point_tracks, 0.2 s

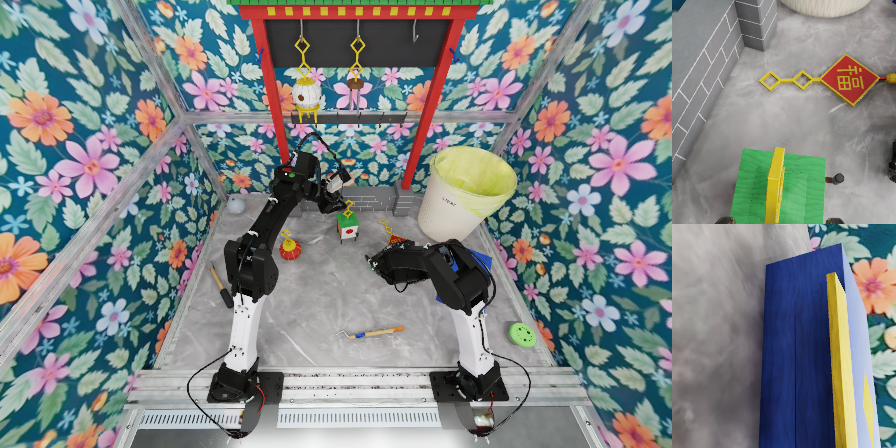R 344 160 824, 90 -4 43, 38 -42 -83, 50. L 20 -75 795, 73 18 66, 33 74 -58, 37. Camera 799, 0 -62 -78
0: (406.7, 273.2, 0.773)
1: (425.8, 271.3, 0.853)
2: (440.0, 266.2, 0.795)
10: (314.0, 192.8, 0.717)
11: (344.7, 208.2, 0.779)
12: (339.0, 196.7, 0.812)

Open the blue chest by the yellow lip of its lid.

0: (414.9, 274.5, 0.756)
1: (432.8, 271.6, 0.839)
2: (448.2, 267.3, 0.781)
10: (319.9, 194.2, 0.731)
11: (349.4, 208.7, 0.795)
12: (343.4, 197.7, 0.827)
